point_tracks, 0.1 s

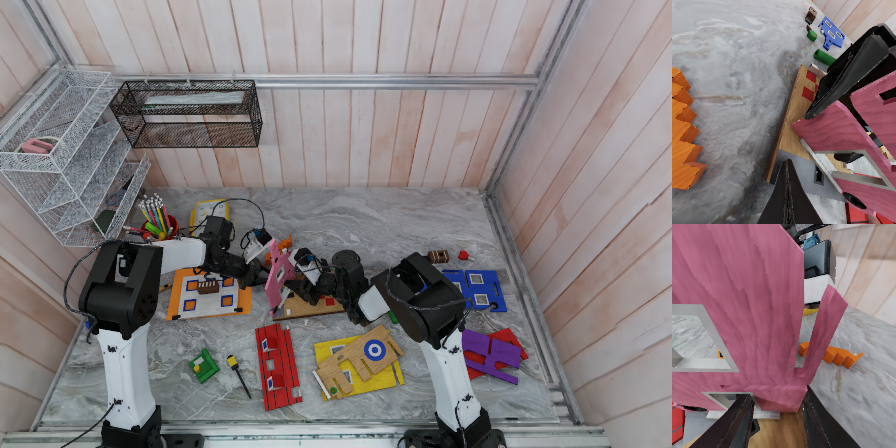R -115 132 944, -89 -13 44, 39 -71 59, 43. L -166 142 975, 81 34 48, 37 34 -86, 2. Camera 877, 0 -64 -77
0: (332.7, 285.3, 0.891)
1: (285.0, 285.8, 0.925)
2: (296.4, 266.3, 0.962)
10: (229.5, 265.0, 0.918)
11: (273.7, 279.9, 0.966)
12: (272.0, 276.0, 0.985)

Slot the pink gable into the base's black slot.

0: (333.0, 280.4, 0.902)
1: (285.5, 288.4, 0.925)
2: (291.0, 271.4, 0.957)
10: (229.3, 266.3, 0.920)
11: (273.0, 281.7, 0.969)
12: (271.1, 277.9, 0.988)
